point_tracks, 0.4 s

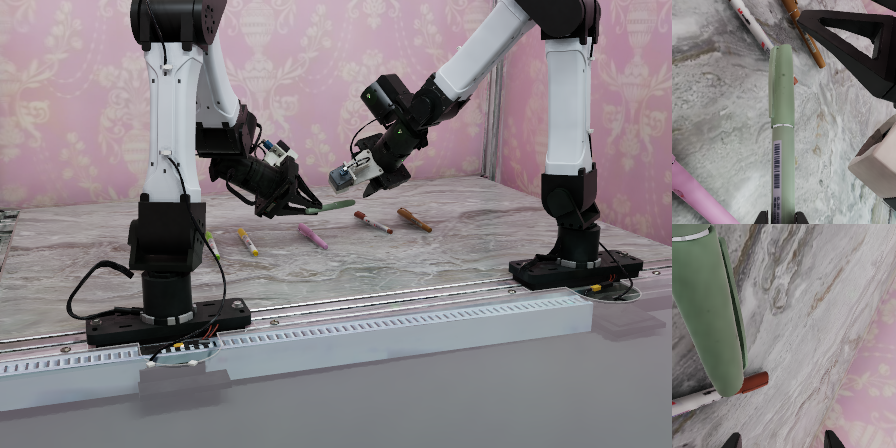R 50 -74 1379, -42 47 78, -52 -82 22, 36. L -39 -31 1280, 79 40 46, 61 -59 -54, 10. Camera 376, 0 -96 -26
0: (393.0, 149.1, 1.286)
1: (370.4, 196.7, 1.373)
2: (354.6, 172.4, 1.386)
10: (255.2, 176.6, 1.225)
11: (318.6, 201.2, 1.272)
12: (308.4, 211.5, 1.288)

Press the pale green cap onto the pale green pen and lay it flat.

0: (400.1, 143.6, 1.275)
1: (373.5, 194.1, 1.354)
2: (356.8, 170.1, 1.366)
10: (255.5, 174.8, 1.227)
11: (317.2, 200.5, 1.276)
12: (310.5, 207.2, 1.288)
